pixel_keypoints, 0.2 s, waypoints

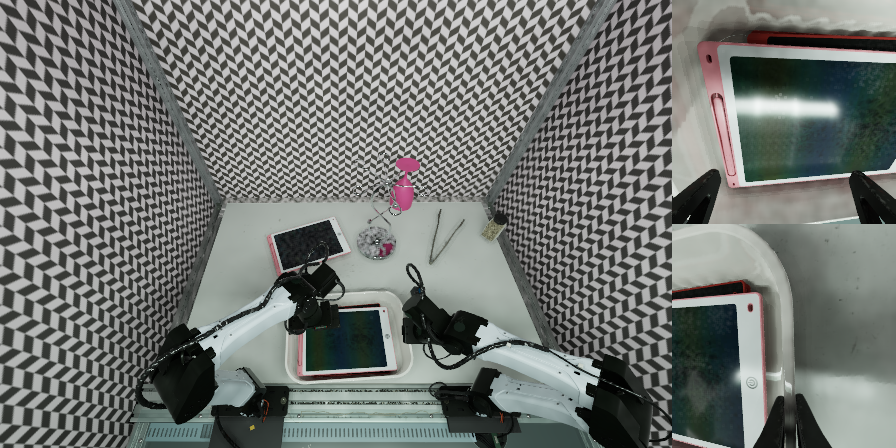R 205 304 826, -23 29 93, 97 10 21, 8. L -51 288 802, 14 62 77, 99 -16 -5, 91. Camera 910, -1 -63 -78

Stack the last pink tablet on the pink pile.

R593663505571660506577661503 L470637494496658500454664492
